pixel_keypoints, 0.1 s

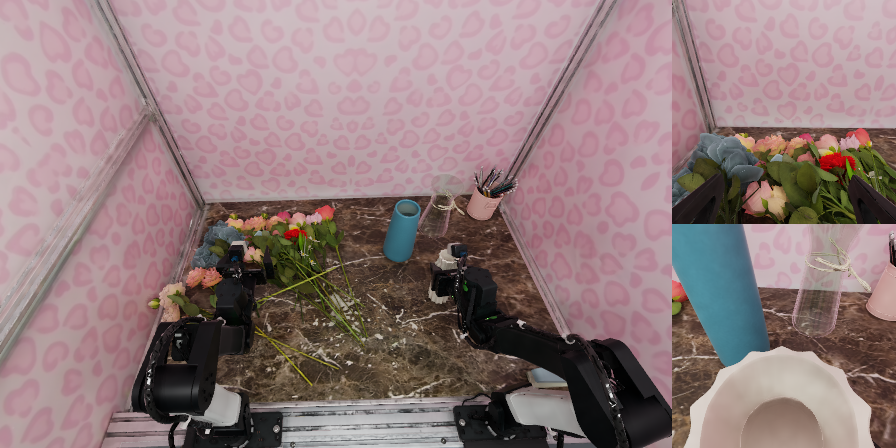R 300 117 873, -11 -47 87, 99 -11 7, 59. L -235 74 848, -4 -77 64, 100 -3 3, 92. Camera 876, -1 -63 -77

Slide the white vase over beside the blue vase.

R620595482587551468605544472
